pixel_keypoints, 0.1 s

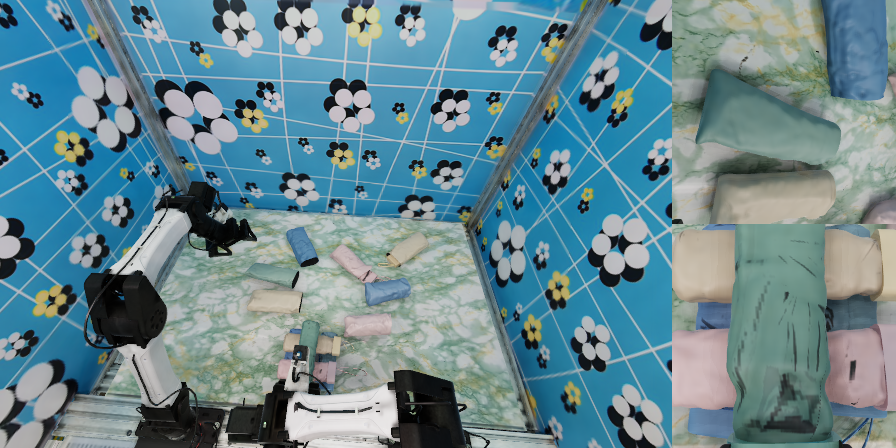R -82 393 687, 5 12 99, 99 9 -6, 44. L -288 64 858, 41 41 81, 86 -46 -20, 92. Camera 874, 2 -67 -74

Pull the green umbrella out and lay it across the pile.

R457779512463739508472741512 L376508500422518499391544501
